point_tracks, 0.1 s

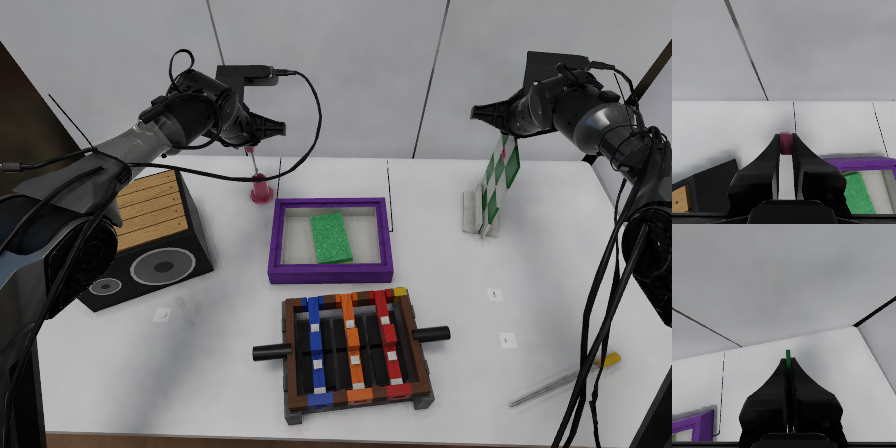R 318 -183 694, 15 -11 98, 98 16 -13, 5. L -166 -164 720, 3 0 100, 100 2 -3, 13. Camera 637, 0 -61 -79
0: (534.3, 112.1, 0.577)
1: (503.5, 122.7, 0.696)
2: (517.7, 124.4, 0.693)
10: (228.6, 120.0, 0.600)
11: (257.0, 137.4, 0.719)
12: (239.4, 137.1, 0.720)

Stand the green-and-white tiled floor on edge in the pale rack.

0: (534.3, 112.1, 0.577)
1: (498.8, 122.2, 0.697)
2: (522.5, 125.0, 0.692)
10: (228.7, 120.0, 0.600)
11: (253.4, 137.4, 0.720)
12: (242.9, 137.2, 0.720)
